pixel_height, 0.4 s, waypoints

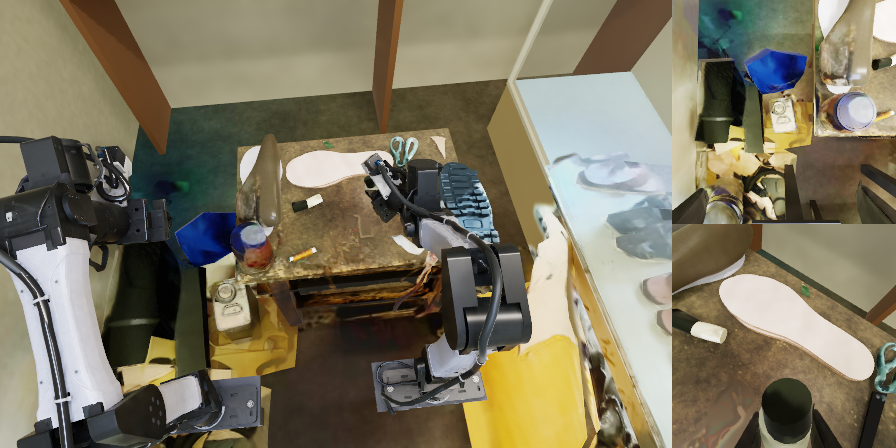R 72 784 517, -48 54 69, 74 -16 65, 29. L -346 588 320, -4 89 45, 100 -1 9, 92. Camera 896, -2 88 48, 100 2 0

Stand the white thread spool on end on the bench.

R358201078516494541495 L139224309
